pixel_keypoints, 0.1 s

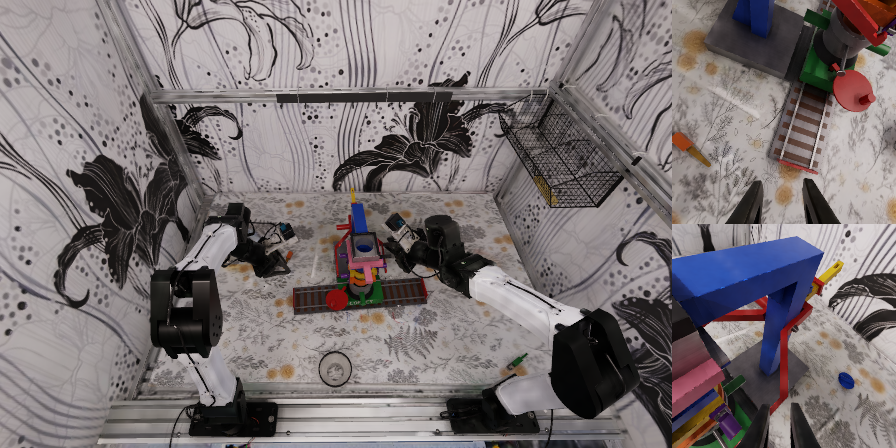R 143 51 851, -59 -17 79, 64 -69 33, 17. L -143 119 891, 62 42 66, 39 57 -72, 29. Camera 897, -1 -64 -77

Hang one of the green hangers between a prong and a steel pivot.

R589545500550534502556523498 L406556478440593485433572490
